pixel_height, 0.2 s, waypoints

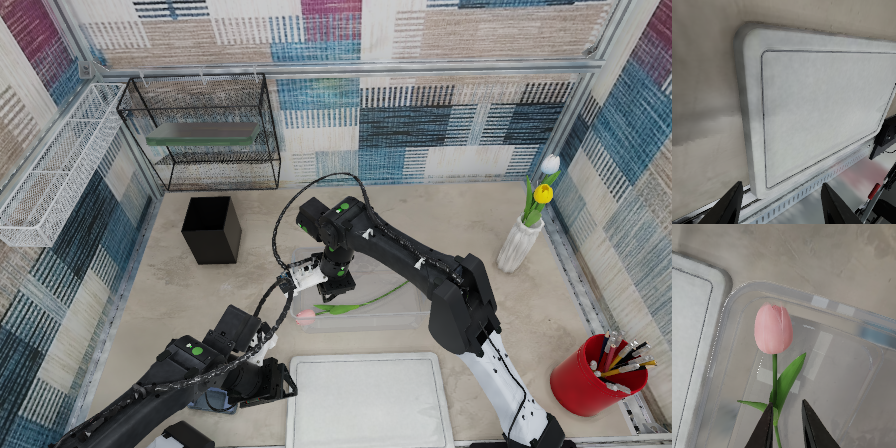R -42 771 430, -23 96 -13, -36 4 93, 19. L -123 794 231, 53 85 0, 85 -53 2, 53. Camera 872, -2 77 63, 100 2 0

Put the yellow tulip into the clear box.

R342280135507514506501 L282394077500500500501
